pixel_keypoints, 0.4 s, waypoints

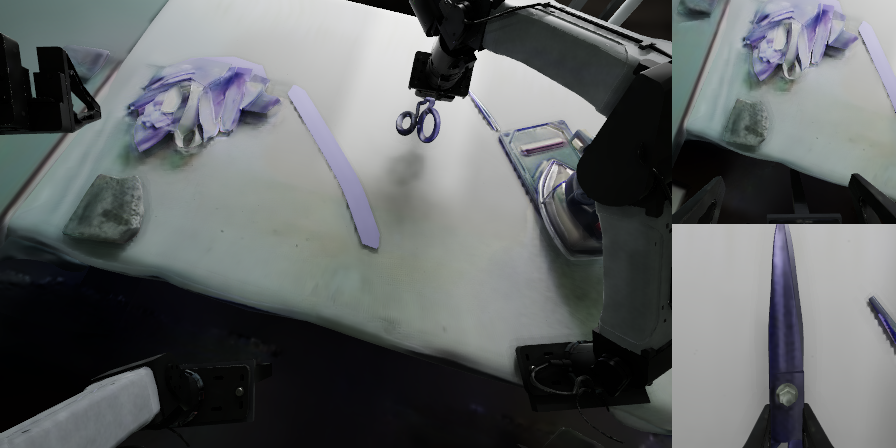R 189 -259 655, 7 1 100, 98 21 -7, 23. L -287 -108 316, -7 -9 99, 100 -5 6, 95. Camera 564, 4 -36 -93

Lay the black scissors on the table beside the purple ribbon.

R604261564584302551593303555
